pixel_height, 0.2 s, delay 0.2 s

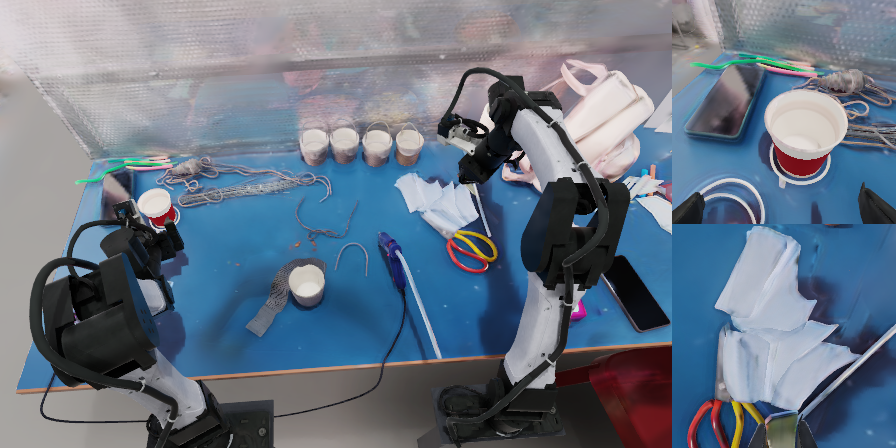R 273 699 570, -18 96 22, 68 -4 73, 16. L -417 745 471, -33 36 87, 94 0 35, 88. Camera 828, -1 84 54, 100 1 0

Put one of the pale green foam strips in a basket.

R439167139517535520499 L125235124500503500499
